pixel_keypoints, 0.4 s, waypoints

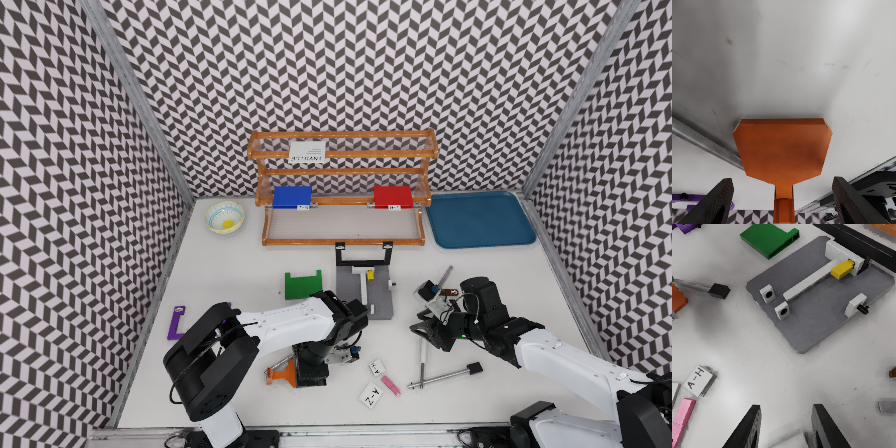R 197 236 836, -65 16 74, 58 -53 62, 38. L -82 334 810, -34 65 68, 18 76 -63, 73. Camera 875, -2 -63 -77

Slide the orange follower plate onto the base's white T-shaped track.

R628651501576661497587633503 L480688517468747520464691513
